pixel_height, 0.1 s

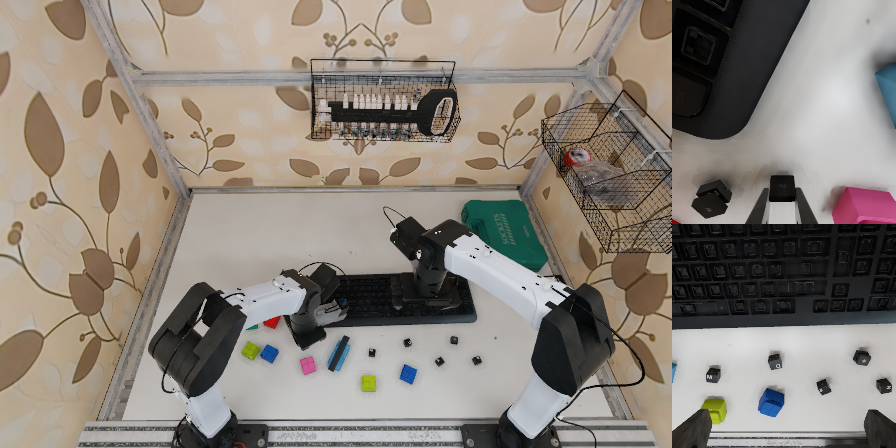R 183 772 382, 0 100 -1, 100 0 0, 94. L -84 882 345, -2 100 -2, 51 -1 -86, 16. Camera 905, -1 78 63, 100 1 0

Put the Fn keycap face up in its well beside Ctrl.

R419305133500500500500 L306338026500500500484
